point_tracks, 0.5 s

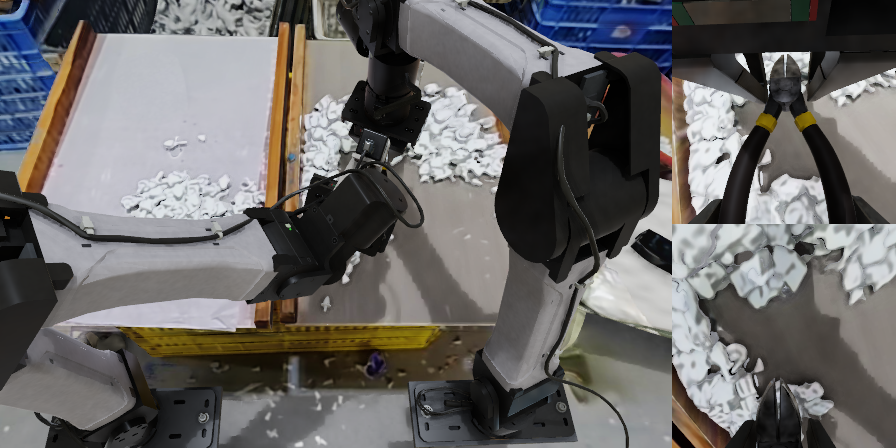R 65 -108 681, 0 43 90, 92 36 -17, 31. L 33 -38 652, 26 -40 88, 93 36 -11, 70. Camera 1063, 3 -50 -87
0: (389.5, 92.5, 0.573)
1: (364.6, 143.4, 0.686)
2: (397.9, 155.2, 0.677)
10: (337.7, 232.3, 0.547)
11: (390.6, 208.2, 0.648)
12: (329.9, 184.9, 0.657)

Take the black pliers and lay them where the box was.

0: (392.3, 89.1, 0.569)
1: (357.3, 137.6, 0.684)
2: (410.4, 155.8, 0.670)
10: (337.1, 228.5, 0.545)
11: (385.4, 203.3, 0.646)
12: (338.1, 185.8, 0.656)
